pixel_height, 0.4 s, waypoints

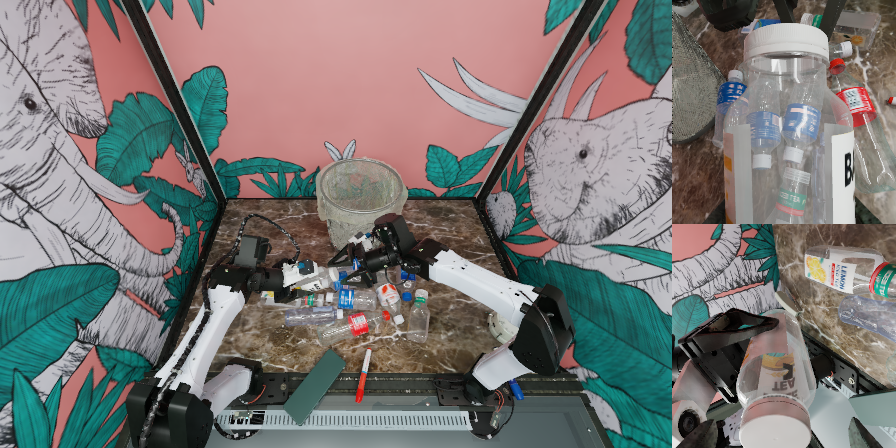R 6 634 366, -89 44 -8, 45 88 -17, 74. L -80 673 359, 73 63 26, 17 20 -96, 56. Camera 877, 0 76 65, 100 0 0

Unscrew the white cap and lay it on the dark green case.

R338272247501500501499 L307282204500500500460
